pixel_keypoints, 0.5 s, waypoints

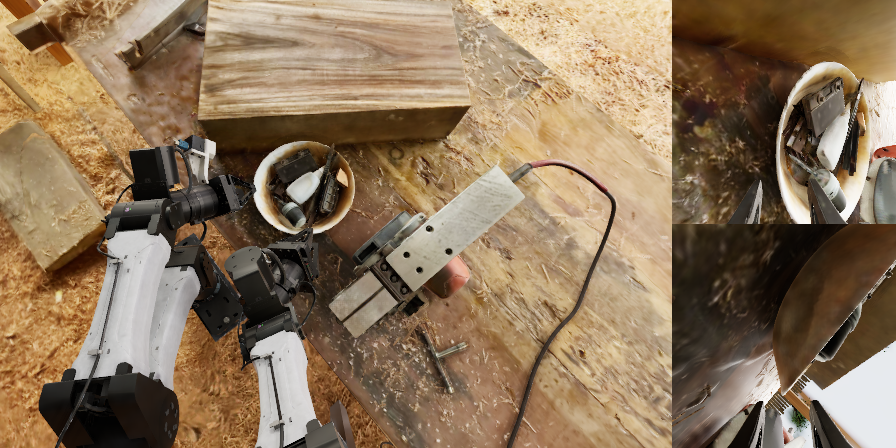R -49 31 700, 35 -58 73, -25 -81 -53, 34. L -180 -63 715, 53 -24 81, 79 -19 -58, 35. Camera 748, 2 -30 -95

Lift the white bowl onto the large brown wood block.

R458566546487520536482491541 L375461555429441551414450544
